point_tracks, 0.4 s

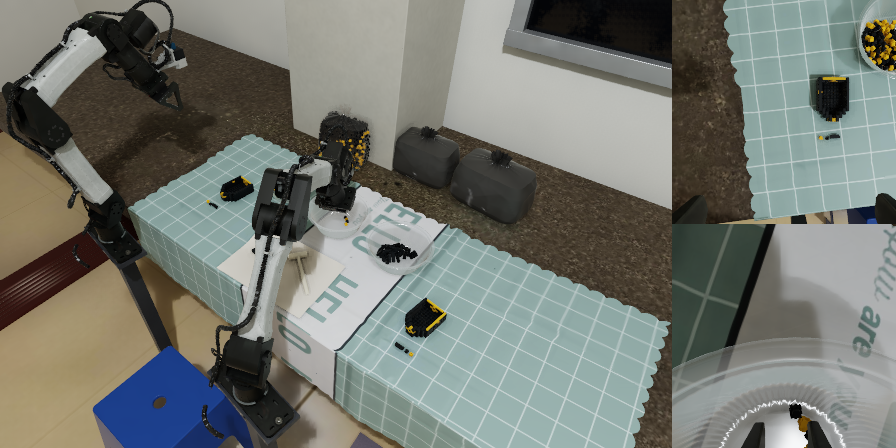R 17 -44 1329, 23 36 90, 94 17 -31, 23. L -443 -329 1238, 33 43 84, 71 47 -53, 94. Camera 921, 0 -73 -69
0: (332.0, 190.5, 1.220)
1: (334.9, 207.3, 1.335)
2: (349.1, 209.8, 1.322)
10: (137.7, 67.9, 1.138)
11: (180.4, 107.3, 1.208)
12: (158.0, 93.3, 1.268)

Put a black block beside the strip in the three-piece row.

0: (332.7, 188.5, 1.218)
1: (336.5, 204.7, 1.334)
2: (351.0, 206.4, 1.321)
10: (137.7, 67.8, 1.138)
11: (180.4, 107.3, 1.208)
12: (158.0, 93.2, 1.268)
